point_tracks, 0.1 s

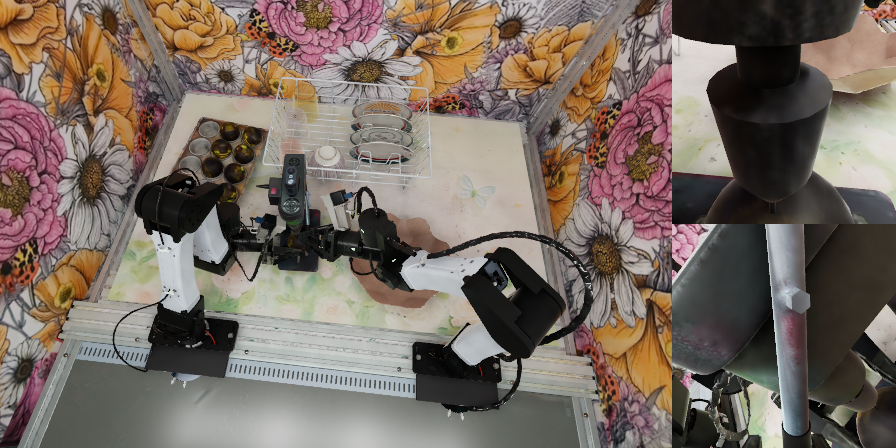R -68 26 824, -93 -15 35, 37 -20 91, 23. L -99 45 931, 98 3 19, 7 86 -50, 57. Camera 895, 2 -46 -89
0: (356.0, 244.6, 0.783)
1: (301.7, 237.9, 0.805)
2: (310.0, 233.5, 0.843)
10: (249.3, 240.6, 0.909)
11: (297.6, 255.1, 0.912)
12: (297.1, 228.5, 0.950)

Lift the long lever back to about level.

0: (357.0, 250.8, 0.746)
1: (301.1, 239.3, 0.771)
2: (309.7, 239.4, 0.810)
10: (249.3, 240.6, 0.909)
11: (297.6, 254.7, 0.912)
12: (297.1, 229.0, 0.949)
